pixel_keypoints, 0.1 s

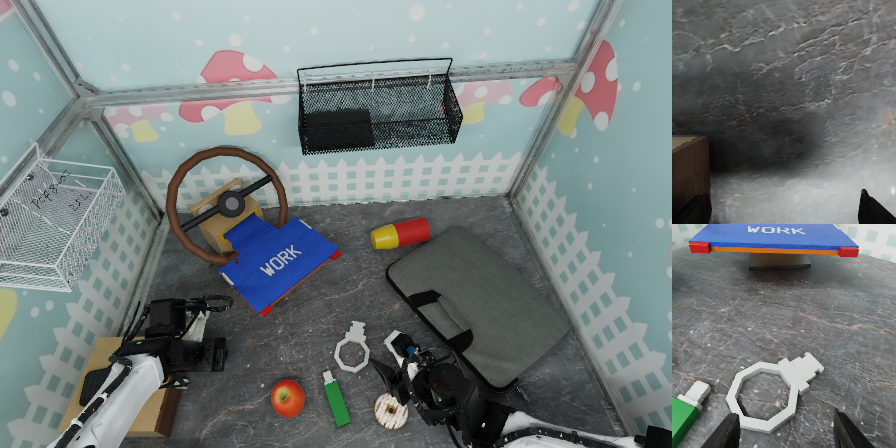R 102 274 754, -63 -29 72, 73 -54 42, 50. L -297 297 818, 6 33 94, 100 -2 -6, 83. Camera 861, -3 -64 -77

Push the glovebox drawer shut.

R594747500536712499560675502 L347696500393695501346695499
